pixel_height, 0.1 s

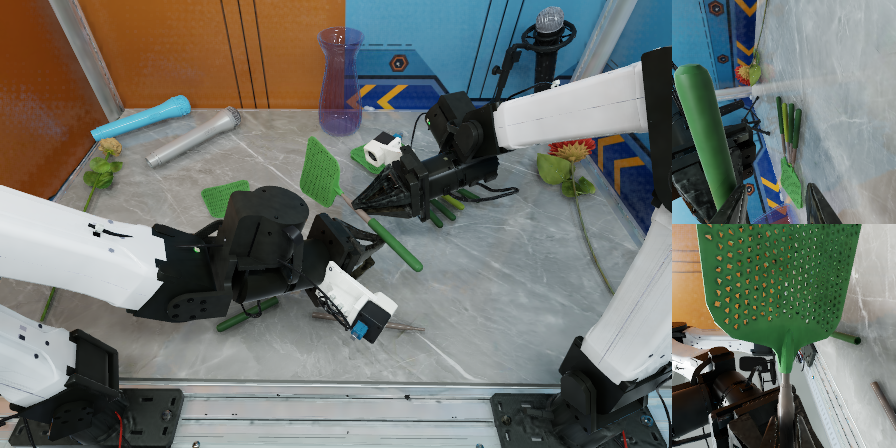R 37 386 398, -93 23 -28, 21 97 10, 9. L 46 408 331, 79 38 48, -34 92 -18, 35. Camera 541, 0 73 68, 100 0 0

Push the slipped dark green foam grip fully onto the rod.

R362205155500500500491 L375238153502497492501
